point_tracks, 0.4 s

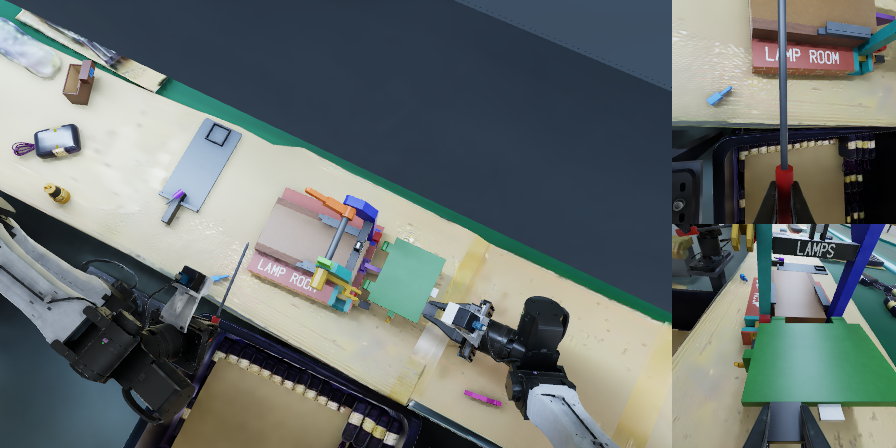R 168 152 968, -83 -34 45, 44 -88 16, 22. L -208 170 916, 43 -5 90, 86 33 -39, 11. Camera 1053, 0 -27 -96
0: (499.3, 341.2, 0.914)
1: (427.9, 322.4, 0.965)
2: (437.9, 300.7, 0.971)
10: (156.9, 346.2, 0.808)
11: (216.6, 331.7, 0.910)
12: (201.9, 324.0, 0.922)

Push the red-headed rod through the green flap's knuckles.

0: (499.3, 341.2, 0.914)
1: (430.5, 316.7, 0.966)
2: (435.3, 306.3, 0.970)
10: (202.1, 378.5, 0.837)
11: (266.1, 368.2, 0.921)
12: (258.1, 364.3, 0.934)
